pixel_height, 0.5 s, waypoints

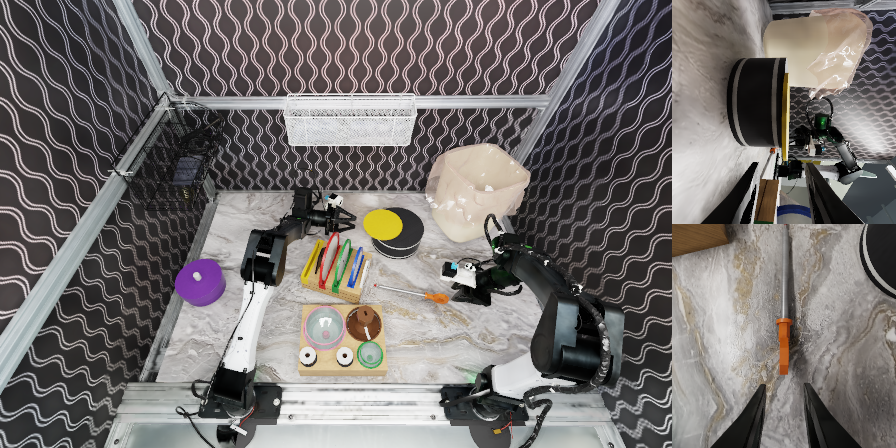R 336 794 391, -46 88 13, 26 -1 97, 32. L 46 790 653, 99 7 -10, 7 -100 0, 40. Camera 870, -1 77 63, 100 1 0

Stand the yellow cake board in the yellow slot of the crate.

R456293076500500500501 L366223080501500500499
